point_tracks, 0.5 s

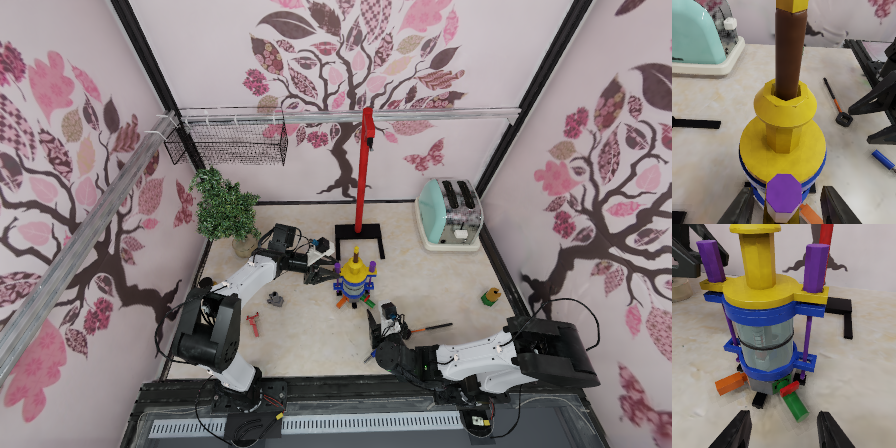R 120 257 796, -28 -54 79, 96 -22 19, 42. L -4 136 819, 93 21 31, 5 74 -67, 42. Camera 894, -1 -65 -76
0: (395.5, 348.7, 0.700)
1: (367.2, 314.5, 0.790)
2: (386.8, 308.7, 0.801)
10: (296.0, 262.2, 0.783)
11: (335.2, 277.9, 0.799)
12: (334.3, 260.4, 0.840)

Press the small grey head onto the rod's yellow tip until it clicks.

0: (395.5, 348.7, 0.700)
1: (367.0, 314.6, 0.790)
2: (387.0, 308.6, 0.801)
10: (281.1, 261.4, 0.772)
11: (320.2, 278.1, 0.796)
12: (319.7, 259.8, 0.836)
